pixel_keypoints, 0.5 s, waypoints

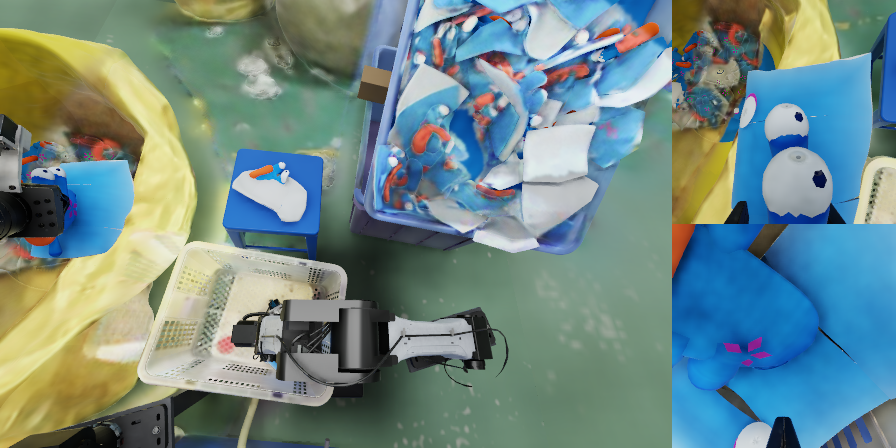R -108 335 741, 8 52 85, 87 -45 20, 0. L -442 -34 406, -37 -22 90, 92 1 39, 40. Camera 1194, 12 -37 -92

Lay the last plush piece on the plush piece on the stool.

R440663560446678551456671553 L148490500220467481202466520
